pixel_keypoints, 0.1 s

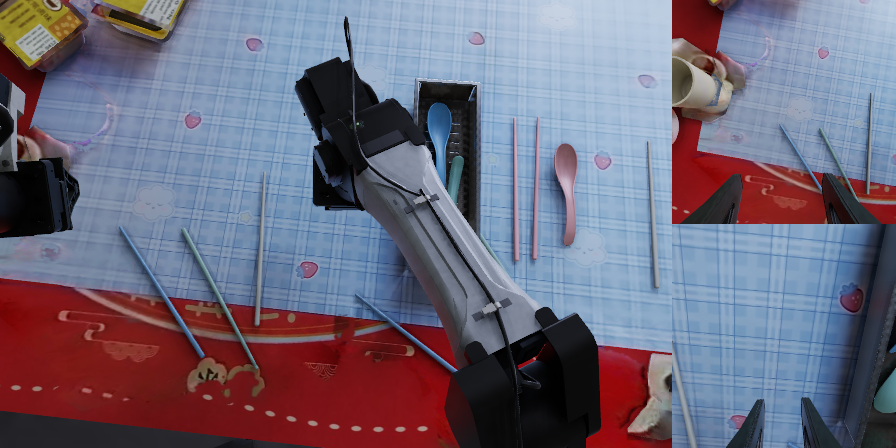R 24 -44 719, 0 11 99, 100 0 0, 28. L -303 -34 564, -2 -17 99, 100 -7 1, 58. Camera 754, -1 -30 -95

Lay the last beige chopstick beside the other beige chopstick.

R460463464450482470483483470 L140474500249447500171454500
